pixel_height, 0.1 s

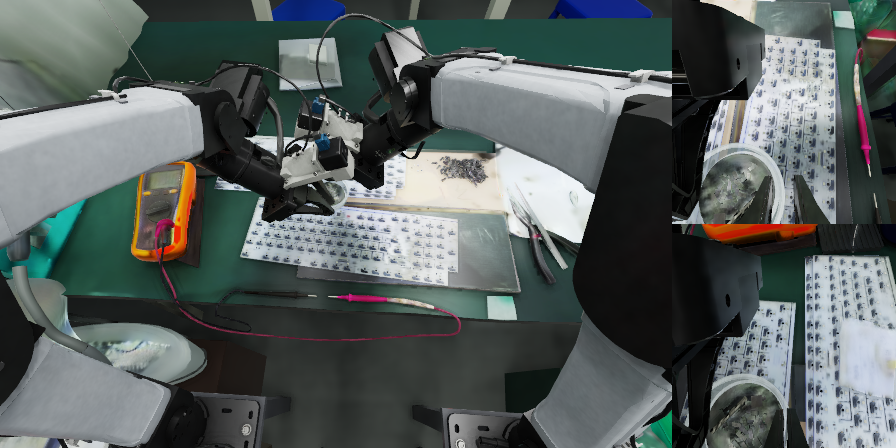R -27 422 312, -70 72 3, 6 2 100, 4. L -31 420 250, 71 71 -5, -5 -2 -100, 16. Camera 530, -4 89 46, 100 4 0

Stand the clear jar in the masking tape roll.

R330174109500500500496 L326206110500500501497
